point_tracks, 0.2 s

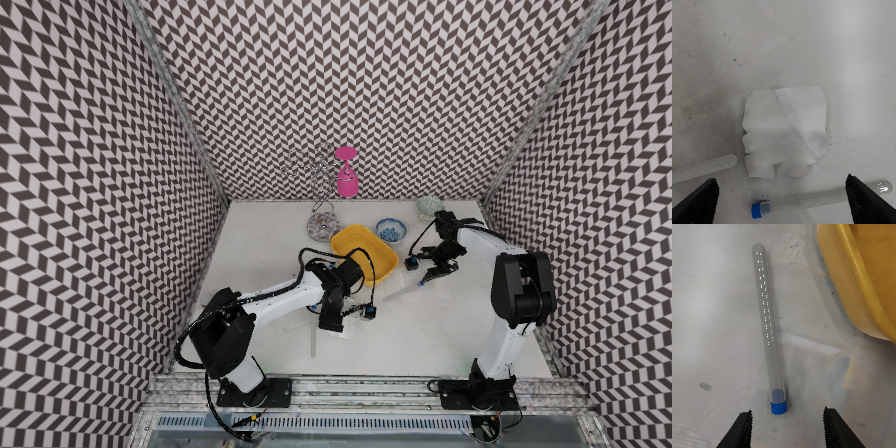R 283 168 916, -37 64 67, -30 -76 57, 46. L 9 276 823, 17 61 77, -22 79 -58, 80. Camera 894, -1 -63 -78
0: (443.3, 253.8, 0.835)
1: (425.5, 283.0, 0.897)
2: (416.1, 265.9, 0.934)
10: (331.8, 300.0, 0.731)
11: (335.3, 332.9, 0.794)
12: (342.4, 300.2, 0.852)

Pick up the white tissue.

0: (441.2, 256.4, 0.838)
1: (426.3, 287.4, 0.894)
2: (415.4, 270.9, 0.934)
10: (333.0, 303.4, 0.743)
11: (334.3, 335.8, 0.806)
12: (341.9, 303.7, 0.865)
